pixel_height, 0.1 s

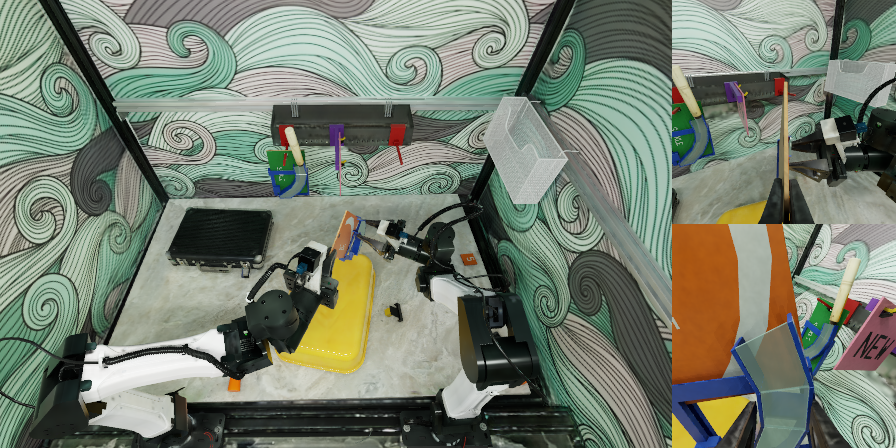R 72 643 520, -91 -5 41, 38 -44 81, 34. L -12 543 373, 43 -5 90, 90 3 -43, 4. Camera 908, 0 77 64, 100 0 0

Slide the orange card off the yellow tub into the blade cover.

R362231270504494500466 L331257341496496502496
